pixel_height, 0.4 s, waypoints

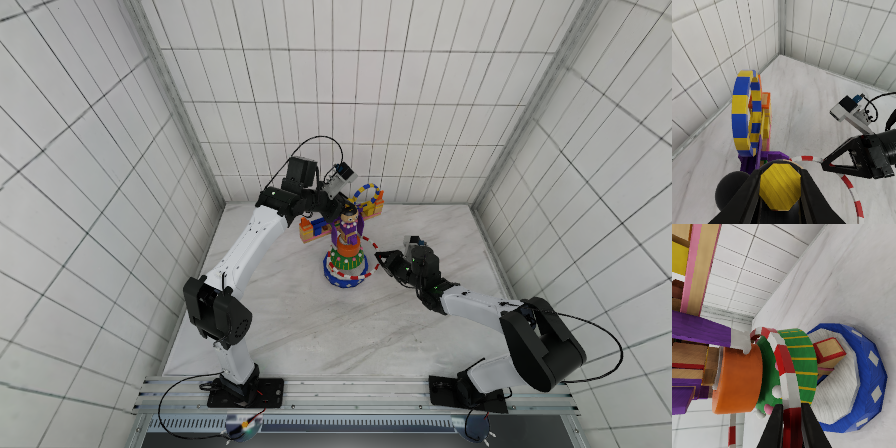R 144 739 492, -59 36 72, 50 87 -3, 11. L 37 540 535, 76 49 42, 48 -1 -88, 22. Camera 893, 0 76 65, 100 0 0

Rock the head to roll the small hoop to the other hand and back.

R379256155500499499495 L350204354508500504478
